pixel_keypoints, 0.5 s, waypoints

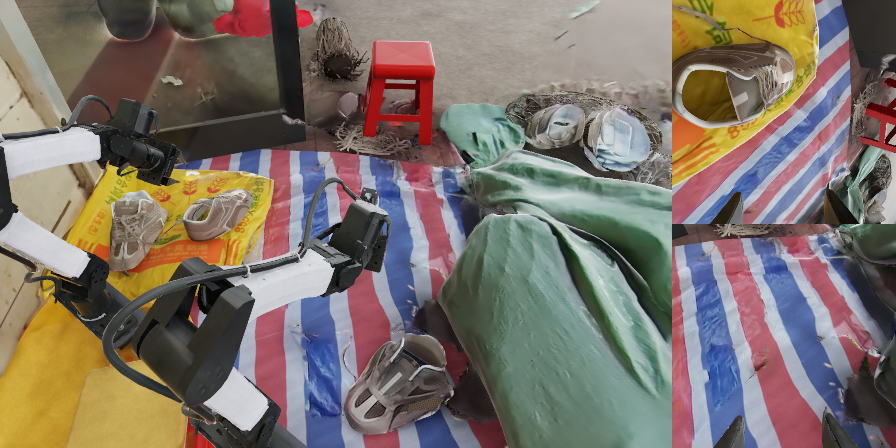R 58 35 880, 23 -16 96, 96 22 -19, 41. L -388 -130 1064, 27 12 96, 31 -95 3, 44. Camera 969, 0 -69 -72

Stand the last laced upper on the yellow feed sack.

done
